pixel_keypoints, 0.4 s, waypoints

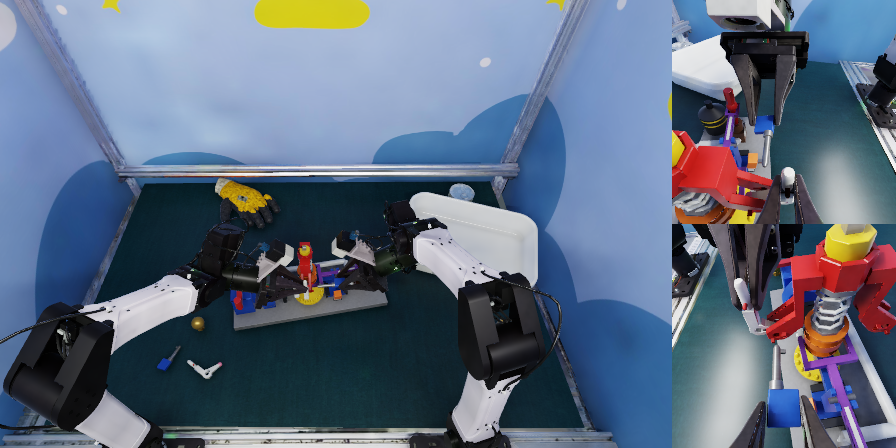R 18 125 852, -81 43 40, -1 -69 72, 23. L -75 133 815, 94 19 27, 6 71 -70, 10. Camera 883, 0 -64 -77

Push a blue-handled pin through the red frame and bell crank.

R554552500508589510508578490 L410577510465596513465583507
